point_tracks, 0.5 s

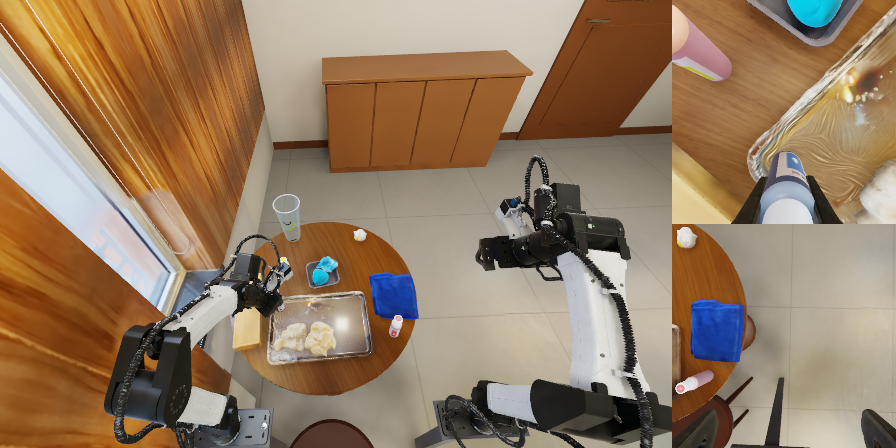R 380 76 667, -1 25 97, 100 -5 3, 94. L -180 231 875, 33 32 89, 76 48 -45, 25. Camera 871, -3 -66 -75
0: (535.1, 248.1, 0.550)
1: (475.5, 258.1, 0.665)
2: (523.8, 255.3, 0.668)
10: (254.2, 296.0, 0.769)
11: (281.9, 304.3, 0.865)
12: (272.2, 295.6, 0.886)

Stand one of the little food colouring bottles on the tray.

0: (535.1, 248.1, 0.550)
1: (475.5, 258.1, 0.665)
2: (523.9, 255.3, 0.668)
10: (255.1, 295.3, 0.773)
11: (282.0, 302.6, 0.871)
12: (273.4, 295.0, 0.889)
